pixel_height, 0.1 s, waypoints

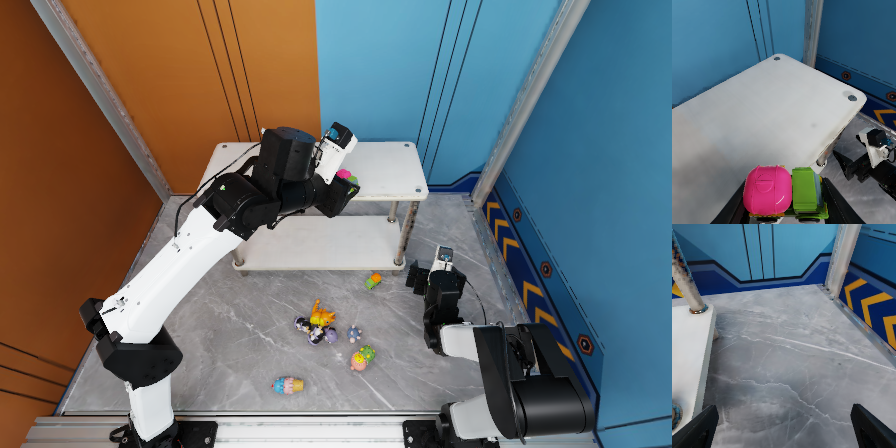R 267 707 435, 24 34 91, 97 -2 -25, 96. L 17 403 443, 61 45 65, 71 4 -70, 49. Camera 796, 0 77 64, 100 1 0

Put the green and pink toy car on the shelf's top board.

R434267089 L358169398506503490487
